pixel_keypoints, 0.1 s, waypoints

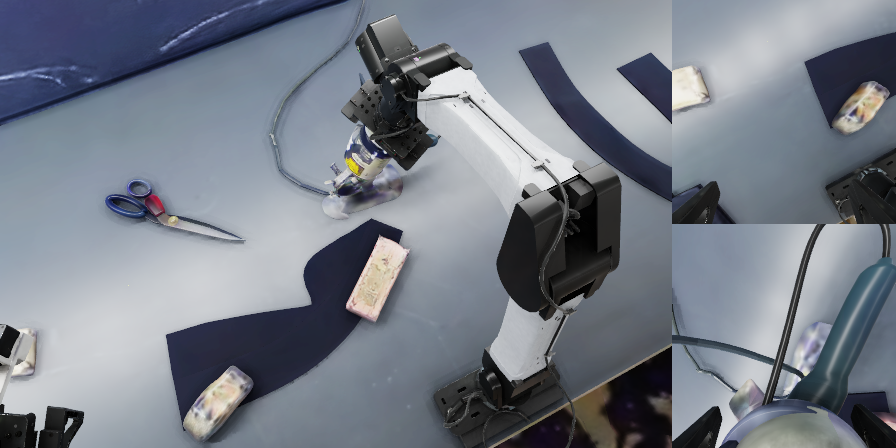R 74 -146 778, -11 10 99, 74 67 2, 94. L -347 223 533, 3 10 99, 100 7 -4, 94. Camera 801, 0 -39 -92

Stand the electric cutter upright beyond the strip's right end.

R562330487519335491571405486 L125849500251794500154780500
